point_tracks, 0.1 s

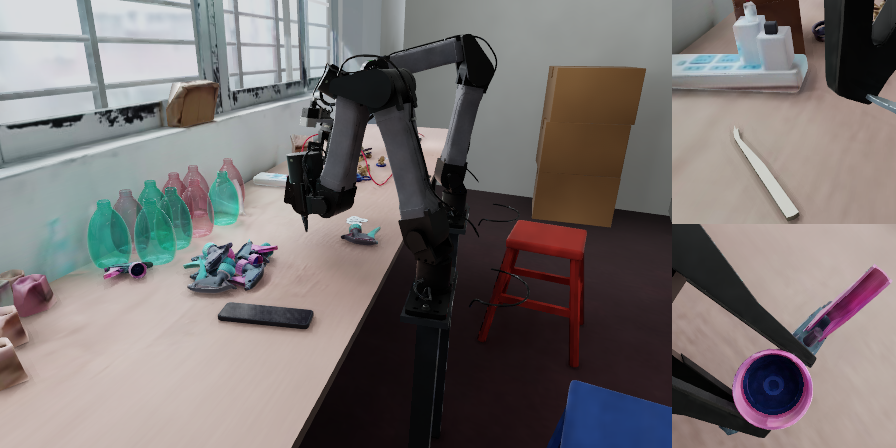R -29 -157 1187, -47 88 -1, -55 -29 79, 23. L -64 -93 1178, 0 -25 97, 99 14 4, 31. Camera 428, 0 -94 -34
0: (347.4, 117.4, 1.188)
1: (329.1, 161.9, 1.170)
2: (319.9, 158.7, 1.204)
10: (306.9, 195.5, 1.062)
11: (320.1, 187.6, 1.179)
12: (299.4, 184.6, 1.177)

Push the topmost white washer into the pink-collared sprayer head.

0: (344.2, 118.4, 1.182)
1: (325.3, 163.0, 1.165)
2: (316.5, 159.8, 1.198)
10: (306.6, 195.4, 1.062)
11: (313.7, 186.6, 1.179)
12: (305.6, 185.4, 1.178)
